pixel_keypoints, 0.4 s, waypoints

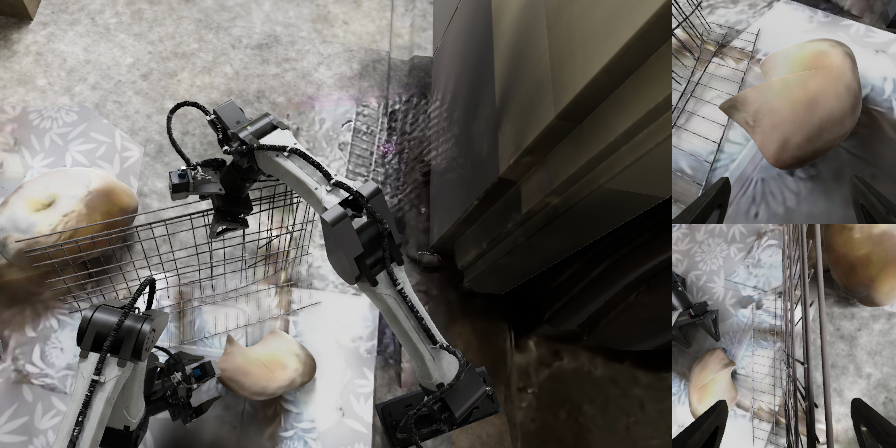R -239 -18 1021, -60 57 56, -32 -81 49, 88. L -267 320 1113, 59 -6 80, 46 85 -27, 84. Camera 1273, 16 -37 -91

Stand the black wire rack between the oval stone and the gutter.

R406427500379508510371464491 L322758500383768499361694501
